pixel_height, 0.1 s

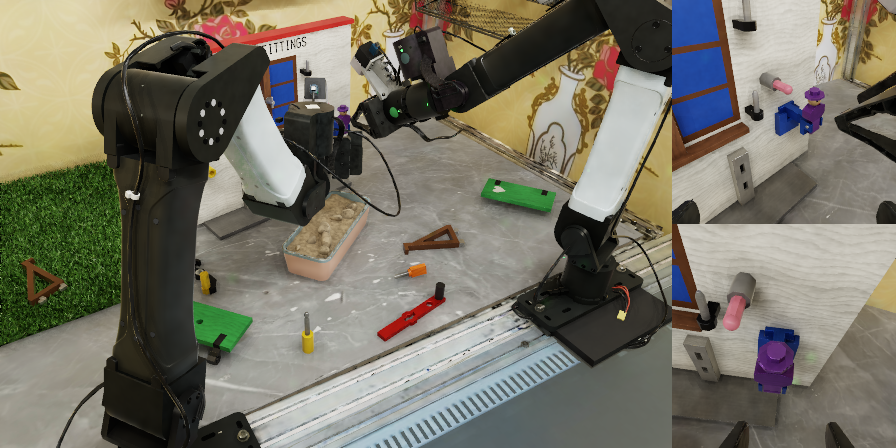R 51 382 906, -56 46 69, 72 -14 68, 42. L -27 377 799, 5 12 99, 100 0 -6, 92. Camera 545, 0 56 83, 100 0 0

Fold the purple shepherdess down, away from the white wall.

R360120156485507505501 L320140168500500500500
